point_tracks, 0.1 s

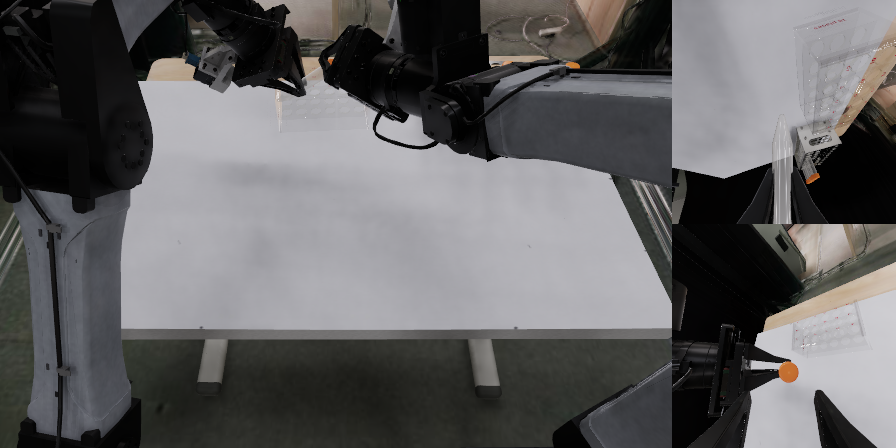R 11 -190 576, -50 -38 78, 75 26 61, 55. L -53 -192 653, 50 37 79, 11 -93 36, 14. Camera 559, 0 -59 -81
0: (405.2, 82.5, 0.482)
1: (321.2, 53.4, 0.553)
2: (366.8, 81.8, 0.598)
10: (241.1, 24.4, 0.559)
11: (299.7, 75.0, 0.659)
12: (296.2, 95.3, 0.647)

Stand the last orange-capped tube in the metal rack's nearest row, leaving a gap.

0: (405.0, 80.4, 0.481)
1: (320.6, 50.4, 0.551)
2: (367.1, 78.9, 0.598)
10: (241.2, 19.9, 0.553)
11: (300.0, 74.4, 0.651)
12: (297.9, 86.6, 0.644)
